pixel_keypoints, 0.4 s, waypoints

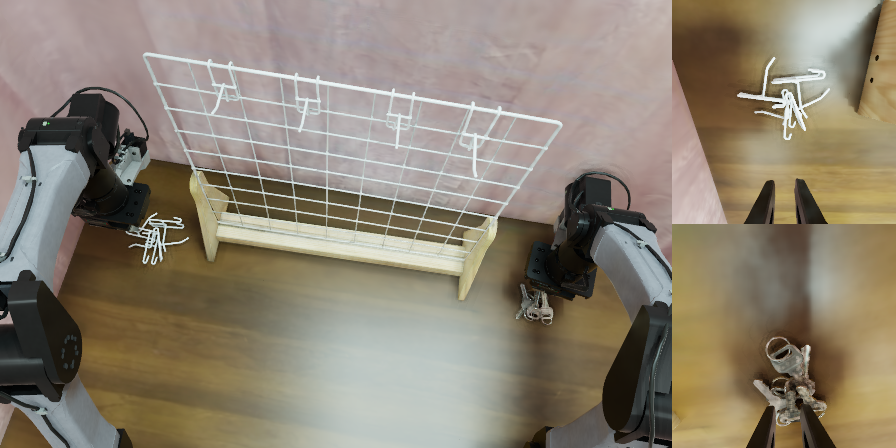R 352 105 944, -1 40 92, 94 31 -13, 20. L -332 -1 890, -2 40 91, 99 16 -5, 16. Camera 947, 1 -40 -92

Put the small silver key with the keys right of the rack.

R748547399702581411731594410 L267448500307502500283496500
